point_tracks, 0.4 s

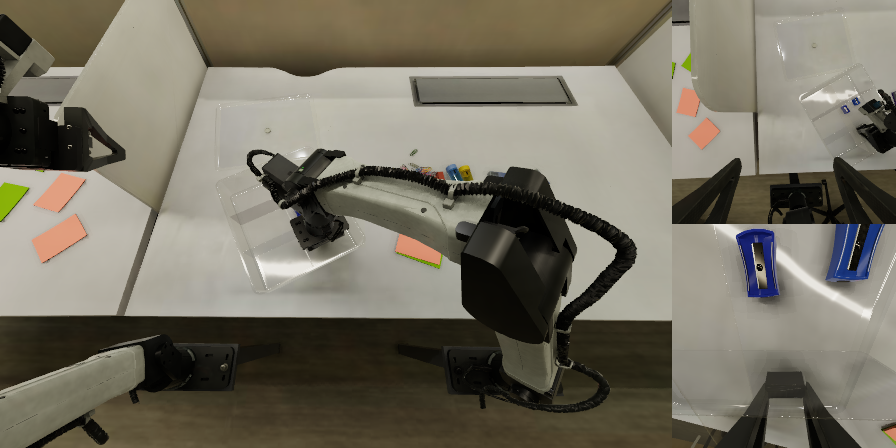R -35 34 566, -3 39 92, 89 -40 20, 34. L -339 -95 328, 3 -5 100, 100 3 -3, 94. Camera 554, -1 -41 -91
0: (319.0, 216.9, 0.456)
1: (309.9, 243.8, 0.561)
2: (331.3, 234.0, 0.571)
10: (-72.4, 117.8, 0.208)
11: (121.6, 152.6, 0.326)
12: (38.1, 151.0, 0.330)

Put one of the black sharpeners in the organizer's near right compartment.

0: (316.1, 217.8, 0.457)
1: (309.4, 243.2, 0.563)
2: (326.7, 235.5, 0.572)
10: (-72.7, 117.8, 0.208)
11: (121.5, 152.6, 0.326)
12: (38.0, 150.9, 0.330)
